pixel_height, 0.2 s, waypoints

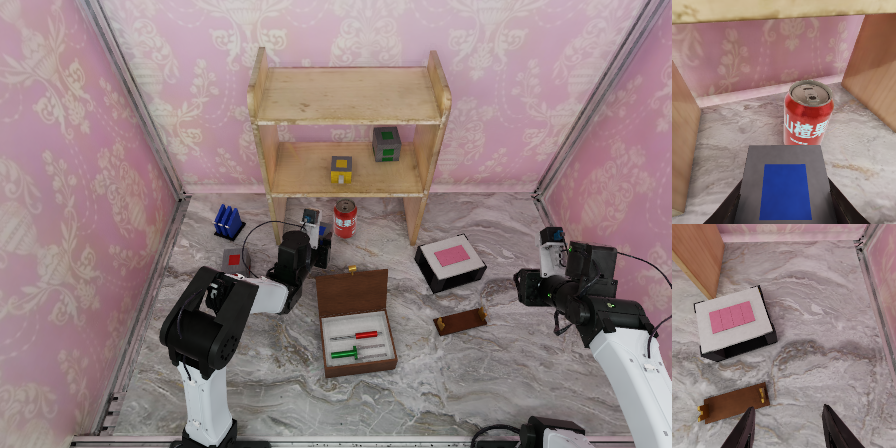R 399 684 416, 0 71 71, 100 1 -1, 49. L -47 767 600, 30 31 90, 95 -1 -31, 51. Camera 883, 0 77 64, 100 1 0

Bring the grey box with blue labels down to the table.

R530279200500500500501 L321244077499504502495
